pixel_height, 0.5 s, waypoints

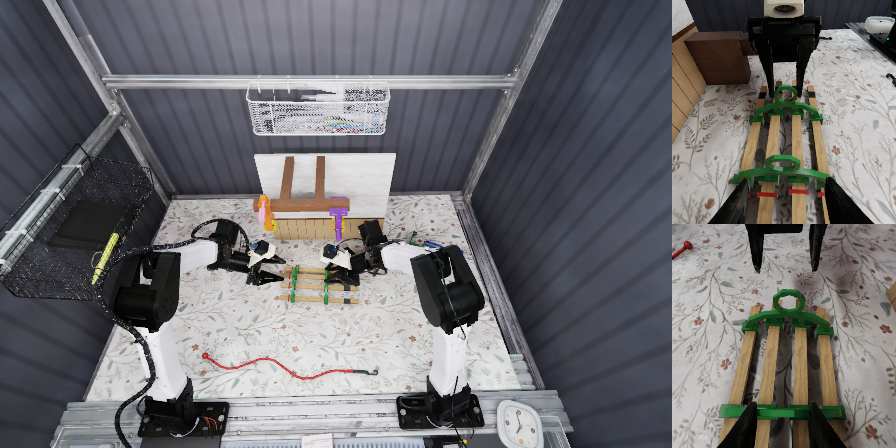R -23 820 484, -83 56 1, 1 0 100, 34. L -164 797 487, 93 37 -1, -2 3 -100, 50. Camera 891, 0 77 64, 100 0 0

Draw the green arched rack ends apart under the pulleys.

R328275071500500500466 L281273078497499505501
